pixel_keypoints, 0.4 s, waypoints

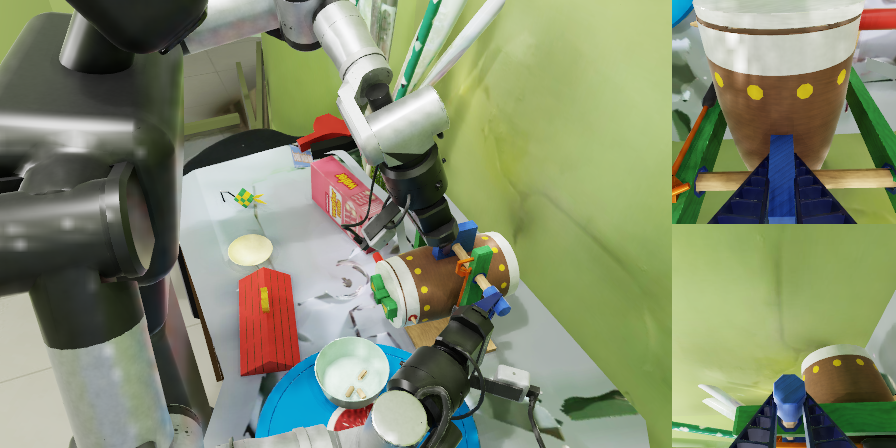R 247 121 822, 69 -48 54, 0 75 66, 22. L 182 41 917, 31 63 71, -33 -63 70, 18. Camera 851, 0 -75 -67

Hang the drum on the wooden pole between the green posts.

R612678508660603515658616497 L592465501602529495607540509
